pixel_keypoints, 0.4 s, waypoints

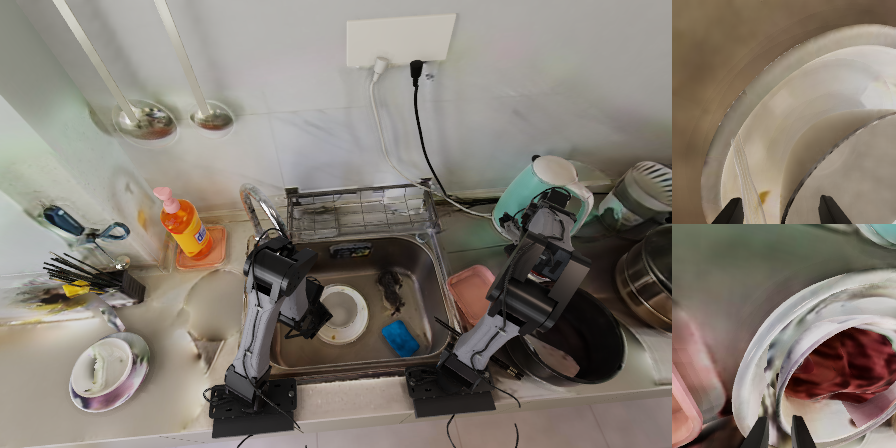R 501 106 898, 33 51 79, 90 -43 -10, 16. L -44 301 1065, 31 33 89, 68 -73 3, 47. Camera 902, -3 -57 -82

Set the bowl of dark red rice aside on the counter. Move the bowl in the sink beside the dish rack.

R695528500684563500695557501 L472639500493634500481655500
